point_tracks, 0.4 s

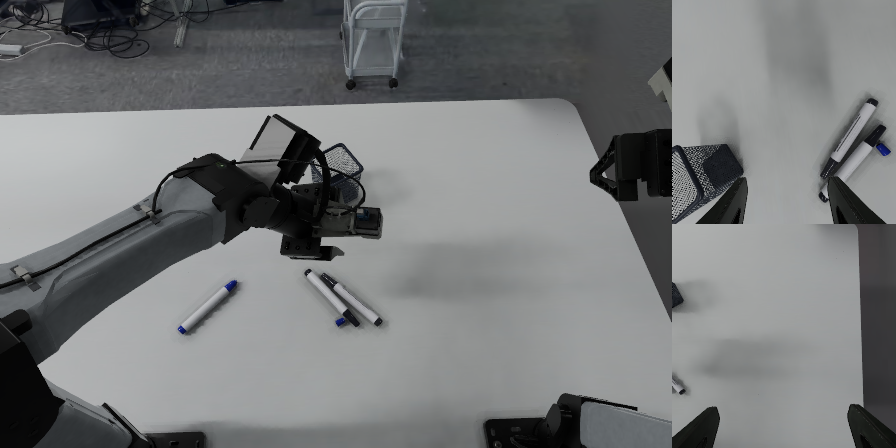R 354 -59 483, -4 1 100, 100 -5 4, 92. L 5 15 629, 57 26 78, -13 97 -22, 57. Camera 698, 0 -49 -87
0: (742.1, 155.1, 0.363)
1: (590.8, 175.7, 0.481)
2: (683.3, 171.8, 0.486)
10: (286.9, 212.3, 0.535)
11: (335.7, 258.9, 0.620)
12: (342.4, 209.9, 0.637)

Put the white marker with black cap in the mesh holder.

0: (742.2, 155.1, 0.363)
1: (590.9, 175.5, 0.481)
2: (683.3, 171.6, 0.485)
10: (334.0, 232.1, 0.523)
11: (348.8, 281.5, 0.621)
12: (367.4, 236.0, 0.638)
